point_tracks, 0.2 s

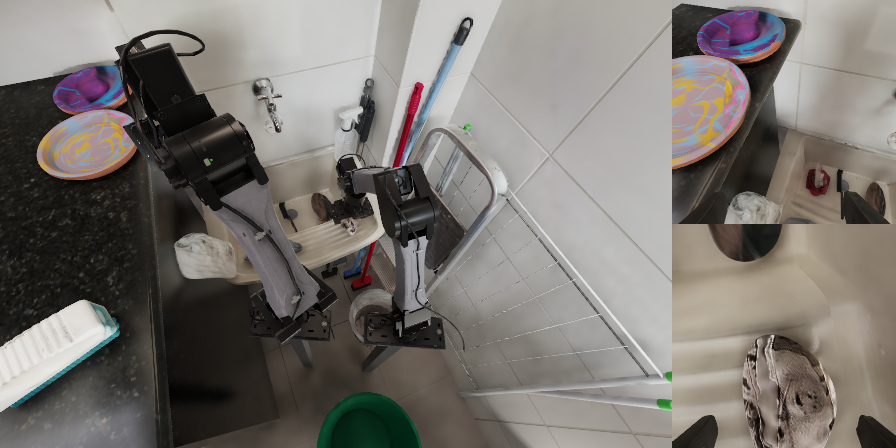R 45 -19 1022, -7 39 92, 95 -24 18, 83. L -260 -153 489, -56 -34 76, 78 -53 33, 69. Camera 1055, 2 -51 -86
0: (353.8, 201.6, 0.912)
1: (334.7, 221.9, 1.013)
2: (363.8, 214.6, 1.031)
10: (187.1, 137.8, 0.398)
11: (198.6, 116.5, 0.504)
12: (145.4, 140.2, 0.474)

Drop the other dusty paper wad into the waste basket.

0: (353.6, 205.2, 0.928)
1: (334.7, 224.2, 1.029)
2: (363.1, 217.0, 1.047)
10: (187.1, 137.8, 0.398)
11: (198.8, 116.4, 0.504)
12: (145.1, 140.2, 0.474)
